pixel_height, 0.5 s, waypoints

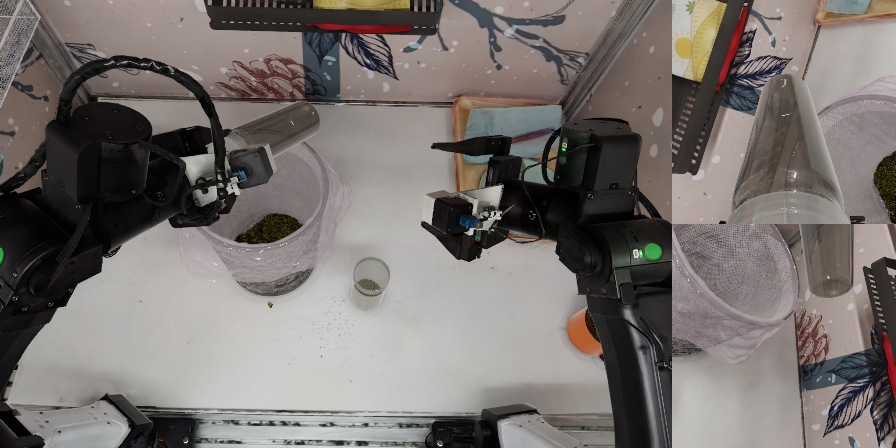R 137 514 307, -74 46 50, 5 -69 72, 95. L -120 470 319, 48 50 72, 27 69 -67, 53. Camera 915, 2 90 44, 100 -2 0

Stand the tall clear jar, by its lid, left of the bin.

R450180402503510494501 L119145434491443491459
